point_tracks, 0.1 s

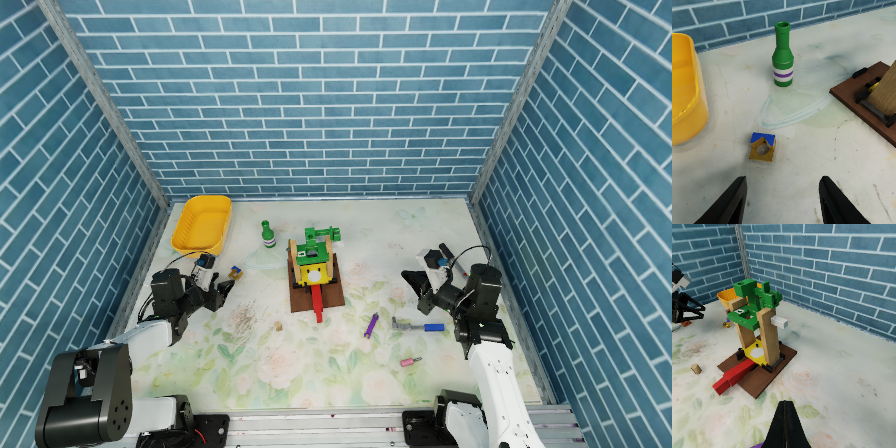R 168 123 791, -69 -34 63, 70 -54 47, 0. L -316 157 930, 38 -29 88, 90 33 -28, 53. Camera 914, 0 -64 -77
0: (452.6, 299.9, 0.715)
1: (404.0, 278.0, 0.786)
2: (409.0, 272.8, 0.796)
10: (190.6, 301.2, 0.825)
11: (233.8, 284.9, 0.920)
12: (213.0, 275.2, 0.941)

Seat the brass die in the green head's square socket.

0: (452.6, 299.9, 0.715)
1: (404.0, 278.0, 0.787)
2: (409.0, 272.9, 0.796)
10: (180.8, 303.4, 0.844)
11: (227.4, 288.4, 0.927)
12: (209.2, 275.3, 0.953)
